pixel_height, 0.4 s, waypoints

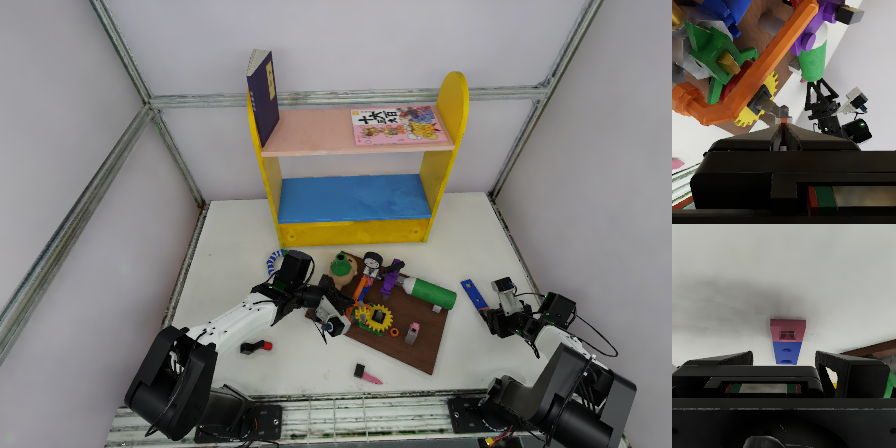R 436 837 381, -18 71 68, -96 3 -28, 61. L 23 734 359, 87 48 9, 39 -80 45, 4. Camera 877, -1 76 65, 100 2 0

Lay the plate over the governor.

R484308011498501503501 L350302143500500500496
